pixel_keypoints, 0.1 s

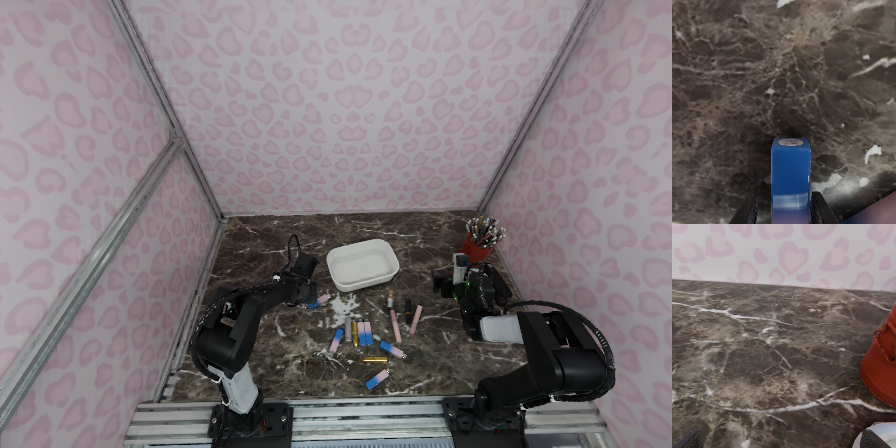R 377 161 920, -5 -44 90, 100 -8 1, 94. L -109 247 944, 2 37 93, 100 4 -4, 31. Camera 893, -1 -66 -75

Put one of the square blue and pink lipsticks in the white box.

L465598505475606504463605504
